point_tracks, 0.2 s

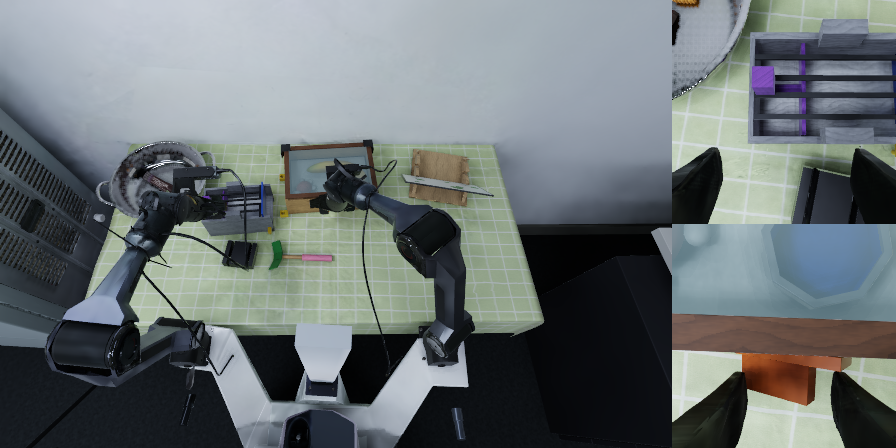R -1 -48 1006, -6 20 98, 99 -11 8, 44. L -325 -39 865, -6 -3 100, 100 -7 5, 69. Camera 938, 2 -46 -89
0: (338.2, 195.5, 0.889)
1: (324.4, 208.5, 1.003)
2: (346.5, 206.2, 1.008)
10: (185.8, 207.4, 0.745)
11: (222.2, 207.1, 0.868)
12: (185.5, 209.6, 0.863)

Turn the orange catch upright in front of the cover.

0: (340.3, 196.9, 0.903)
1: (327.1, 209.9, 1.018)
2: (349.1, 207.8, 1.022)
10: (185.8, 207.5, 0.745)
11: (222.3, 207.1, 0.867)
12: (185.3, 209.6, 0.863)
